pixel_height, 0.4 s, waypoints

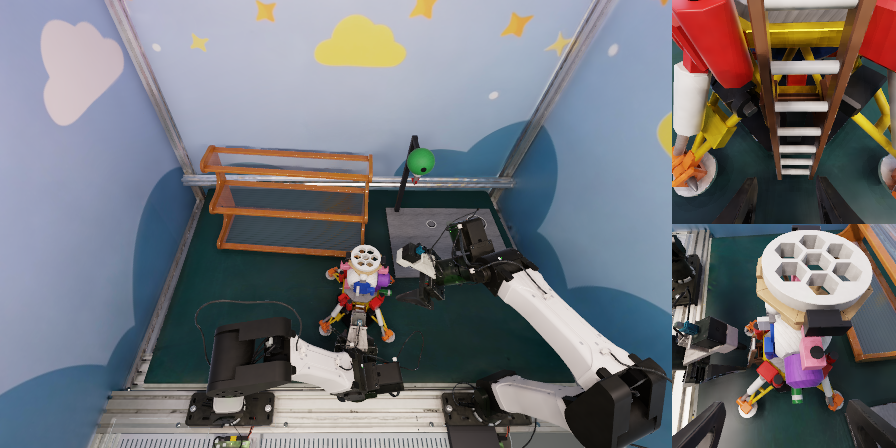R 173 655 373, -76 63 17, 17 -5 98, 88. L 67 830 304, 5 56 83, 100 2 -7, 44. Camera 882, 2 77 64, 100 -2 0

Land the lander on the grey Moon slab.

R385253289498493520505 L357341074501501497501
